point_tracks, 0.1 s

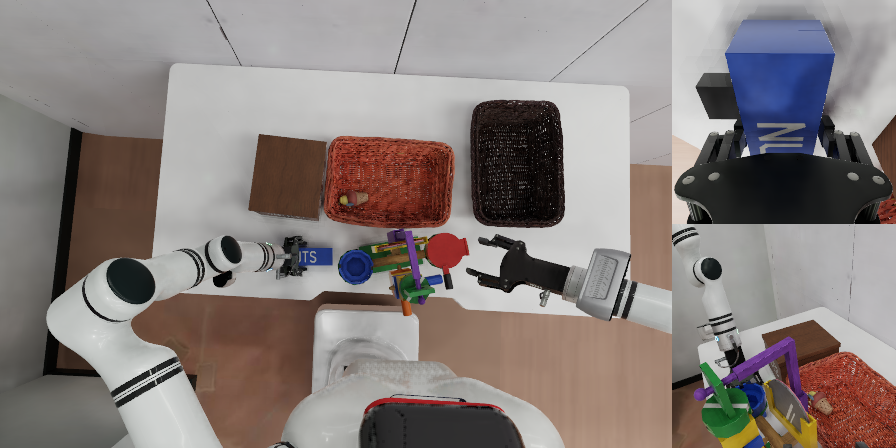R 263 61 682, -77 -23 60, 42 -89 20, 55. L -85 79 930, 35 8 93, 0 -100 8, 57. Camera 955, -1 -8 -100
0: (555.8, 279.0, 0.610)
1: (474.4, 276.7, 0.674)
2: (488.7, 239.2, 0.689)
10: (277.0, 256.3, 0.818)
11: (301.3, 240.5, 0.934)
12: (301.2, 272.0, 0.927)

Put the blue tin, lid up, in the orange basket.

0: (555.7, 279.2, 0.610)
1: (474.3, 276.9, 0.674)
2: (488.8, 239.1, 0.689)
10: (277.1, 256.5, 0.818)
11: (301.4, 249.0, 0.932)
12: (301.4, 263.5, 0.929)
